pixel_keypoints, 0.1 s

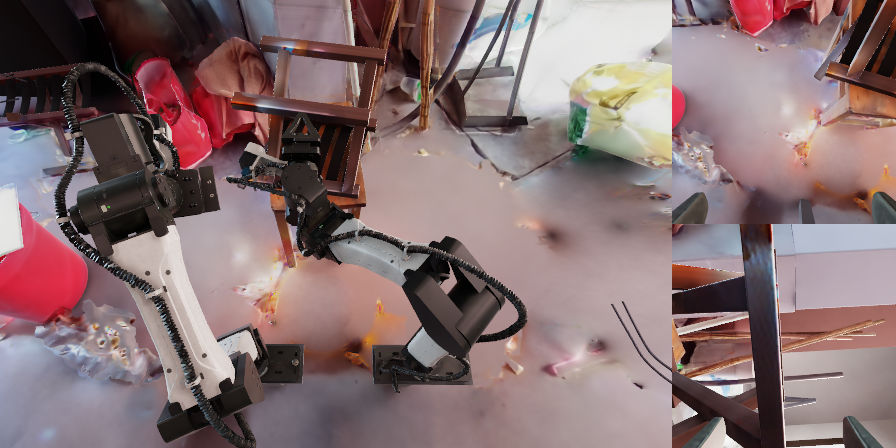R -65 -181 744, -3 -91 42, 4 -42 -91, 68. L -260 -52 630, -15 -14 98, 98 -15 13, 94. Camera 821, 0 -45 -89

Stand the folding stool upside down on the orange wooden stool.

R466444505467390513463342509 L321461500379446500308460500
